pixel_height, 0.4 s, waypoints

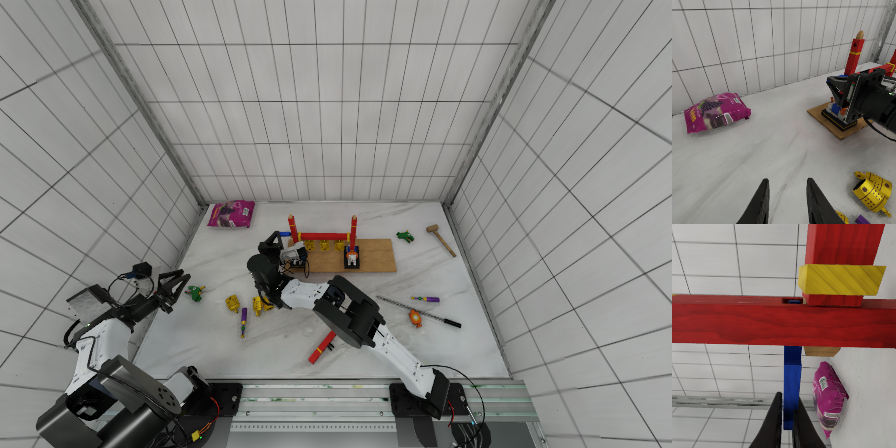R -209 643 489, 1 1 100, 1 100 -1, 7. L -434 601 316, 48 21 85, 87 0 -50, 29. Camera 794, -1 77 64, 100 1 0

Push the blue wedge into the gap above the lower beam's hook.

R279235151501500500493 L184275193500500500501
